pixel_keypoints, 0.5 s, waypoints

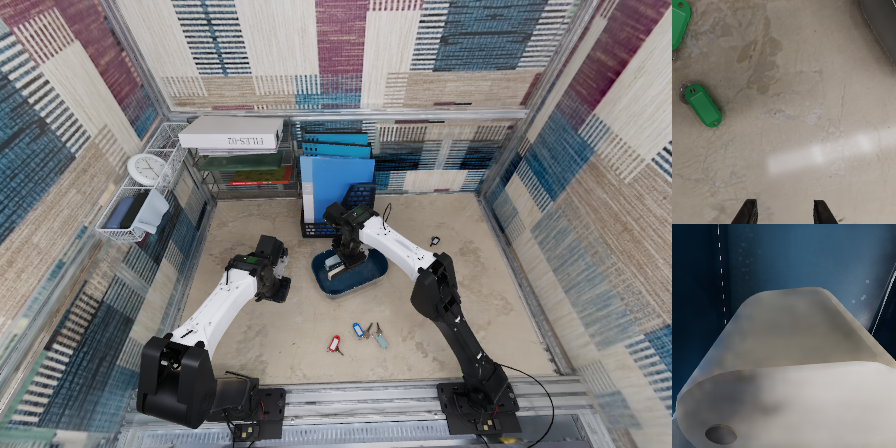R 31 123 925, -10 55 83, 50 75 -44, 53. L -173 203 837, 6 42 91, 97 17 -15, 35. Camera 892, -1 -62 -78

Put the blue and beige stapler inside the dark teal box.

R513541565510565544514576560 L431588500452605499433598501
